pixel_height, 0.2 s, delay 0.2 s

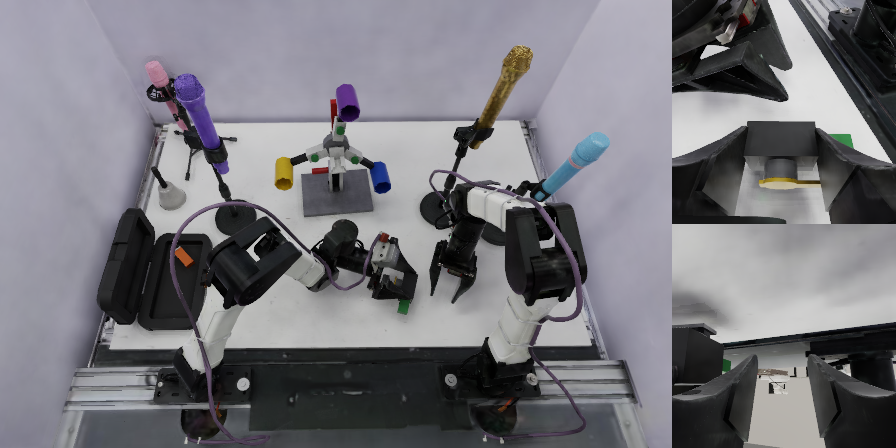R 237 893 347, -16 90 -40, 93 0 -37, 46. L 155 877 364, 95 11 -28, -28 -3 -96, 60. Camera 948, -1 86 51, 100 1 0

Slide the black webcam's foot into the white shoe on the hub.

R443292057501501501499 L400261133499463500460
